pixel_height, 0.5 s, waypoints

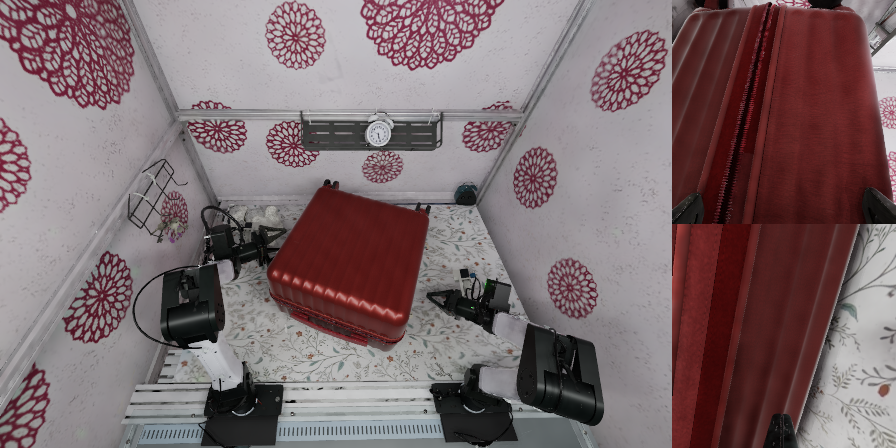R 301 802 392, -76 38 53, 48 87 7, 0. L -167 724 540, 86 16 49, 13 -99 10, 92. Camera 891, 1 76 65, 100 -1 0

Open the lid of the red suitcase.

R427295088499500499500 L285243167498504498501
